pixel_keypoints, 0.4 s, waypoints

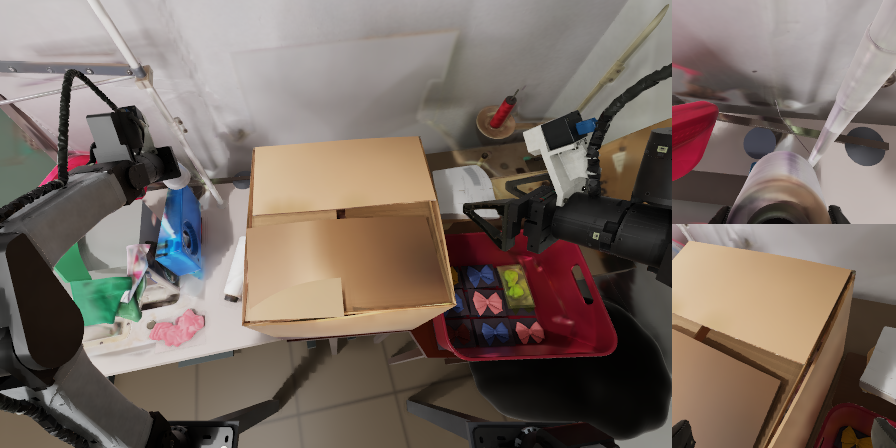R 221 -36 423, -53 -29 80, 83 -37 41, 93. L -395 -140 683, -25 -31 92, 95 -24 17, 49. Camera 850, 0 -45 -89

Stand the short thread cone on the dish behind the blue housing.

R762499500631484501681445501 L308418502330404495318408505
